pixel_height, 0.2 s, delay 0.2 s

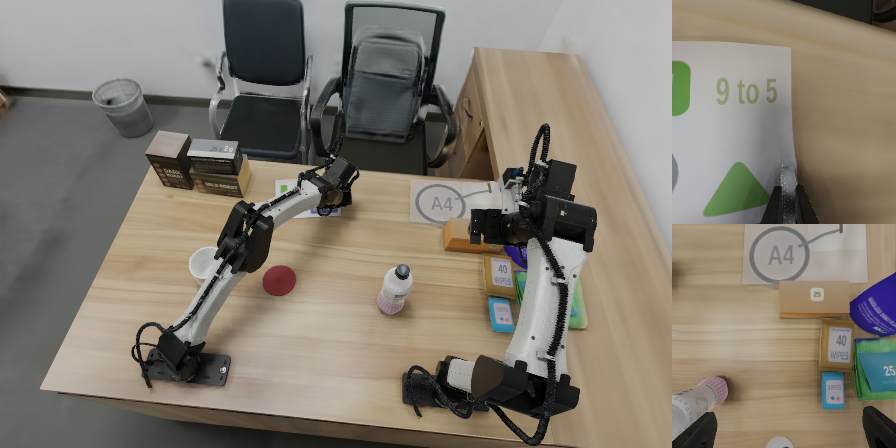R 347 636 396, 4 88 48, 100 -1 -7, 94. L 32 925 686, 19 83 52, 97 -24 2, 8. Camera 942, 2 84 54, 100 -3 0

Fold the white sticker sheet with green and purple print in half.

L344191066499500475492
